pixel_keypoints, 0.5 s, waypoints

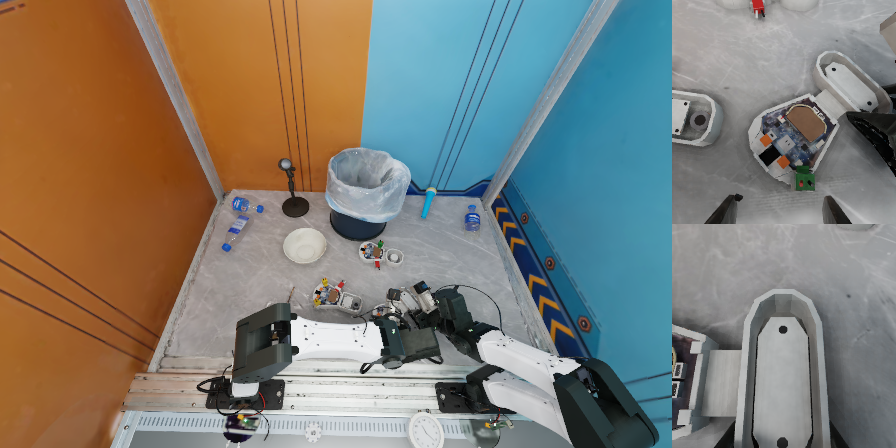R 255 274 879, -34 1 94, 87 -39 31, 42. L 140 273 770, 12 -2 99, 98 13 -12, 49. Camera 865, 1 -64 -77

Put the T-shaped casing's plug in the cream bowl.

R606651506577636512582632498 L558679490564655494543649491
